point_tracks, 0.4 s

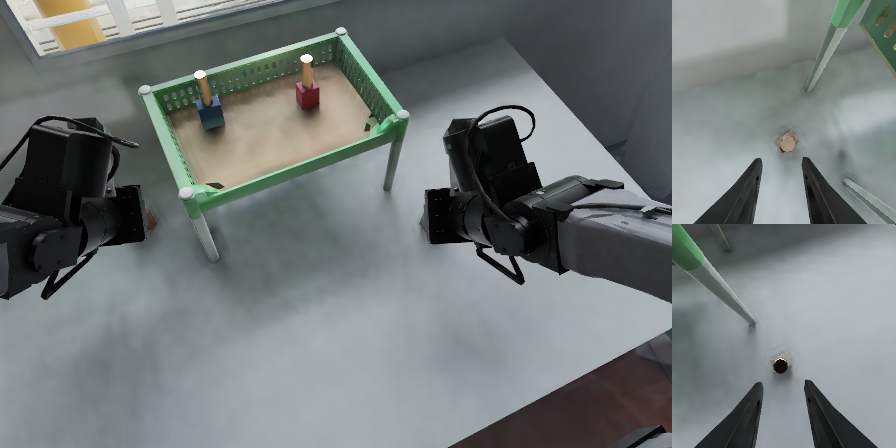R 154 -18 650, -8 -8 99, 99 -8 7, 45. L -287 -19 629, -13 -16 98, 99 -11 12, 44. Camera 629, 3 -51 -86
0: (481.3, 216.8, 0.531)
1: (424.7, 212.5, 0.648)
2: (470.8, 209.0, 0.652)
10: (85.5, 223.4, 0.512)
11: (145.0, 206.9, 0.633)
12: (94.9, 212.1, 0.626)

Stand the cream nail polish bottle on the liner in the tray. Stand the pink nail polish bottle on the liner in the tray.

0: (472.7, 211.4, 0.550)
1: (417.4, 206.4, 0.665)
2: (462.4, 202.5, 0.671)
10: (93.8, 219.1, 0.532)
11: (152.5, 203.3, 0.652)
12: (103.9, 207.5, 0.646)
